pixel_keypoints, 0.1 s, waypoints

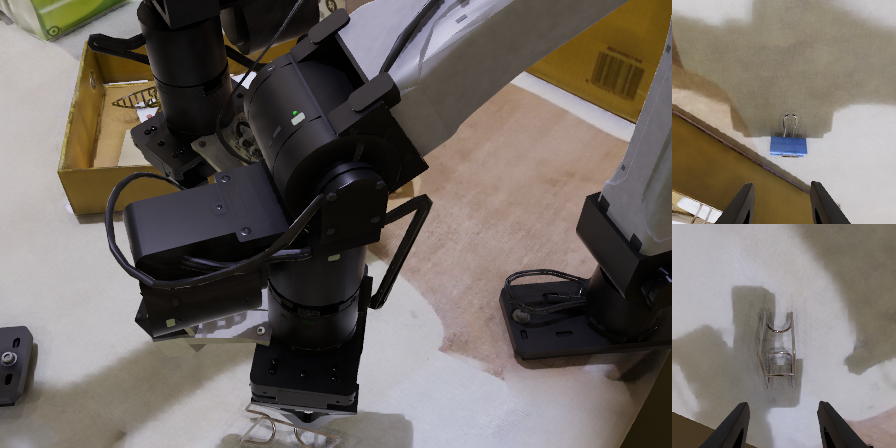R -19 117 531, -5 64 77, 11 -76 64, 52. L -108 -29 655, 2 64 76, -71 55 -44, 41. Camera 566, -1 -64 -77

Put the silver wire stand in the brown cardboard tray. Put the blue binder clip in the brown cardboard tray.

R470610488453808494464683489 L358309503355484507404436502
